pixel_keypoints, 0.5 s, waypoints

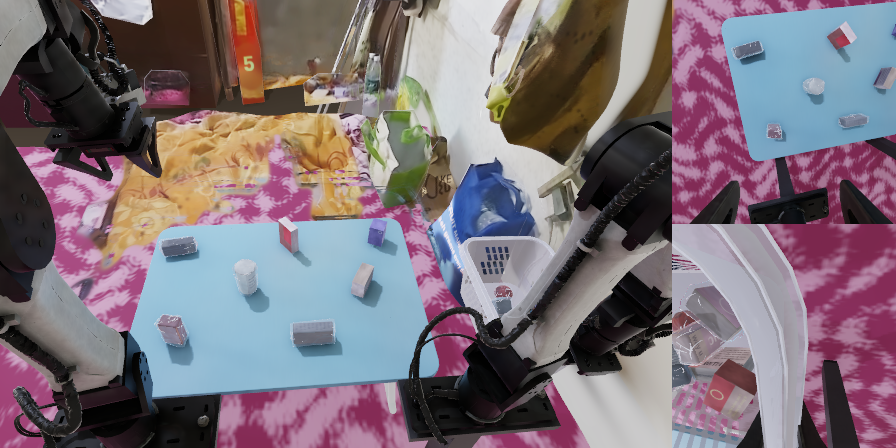R 379 229 687, -9 61 79, 8 79 -60, 15. L -287 -75 561, 11 55 82, 99 -6 -10, 70. Camera 670, 4 -73 -68

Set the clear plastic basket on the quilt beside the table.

R722729652689750625693766640 L241317500328417500265424500
